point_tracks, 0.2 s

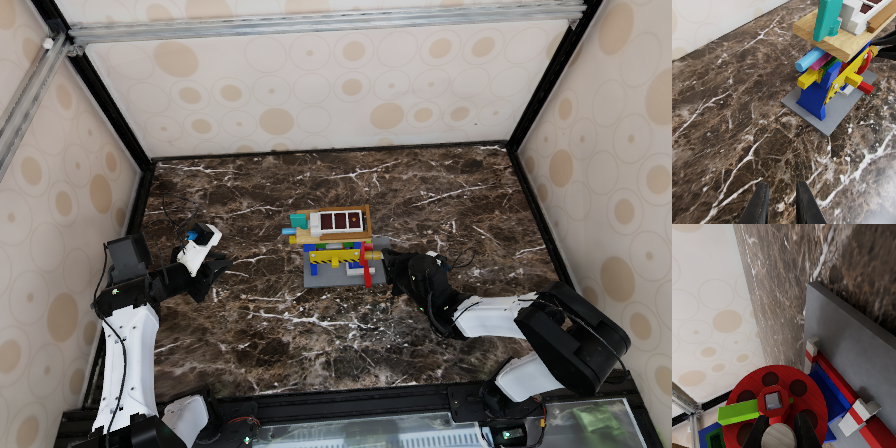R 122 76 948, -41 -46 79, -2 87 49, 15. L -233 77 814, 59 -23 77, 72 58 -38, 19. Camera 927, 0 -54 -84
0: (415.4, 284.3, 0.854)
1: (387.4, 249.4, 0.940)
2: (386.2, 261.5, 0.957)
10: (169.9, 281.4, 0.721)
11: (229.0, 267.2, 0.807)
12: (217.4, 255.6, 0.821)

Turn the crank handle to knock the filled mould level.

0: (412.7, 286.0, 0.850)
1: (381.5, 254.4, 0.937)
2: (381.2, 266.1, 0.953)
10: (170.0, 281.4, 0.721)
11: (229.1, 267.2, 0.807)
12: (217.5, 255.6, 0.821)
